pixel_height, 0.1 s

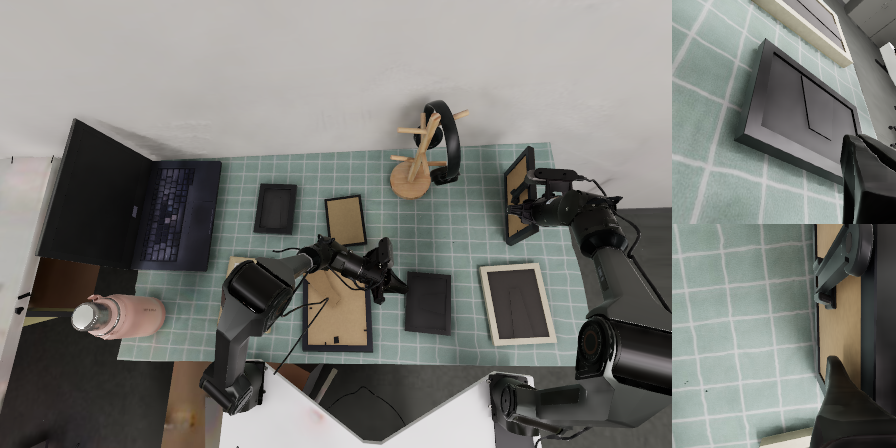R 386 763 232, 5 96 27, 99 -2 -13, 27. L 90 831 65, 84 42 -35, -3 -59 -81, 0. Camera 893, -9 96 27, 100 9 0

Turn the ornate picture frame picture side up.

R528212126507500499501
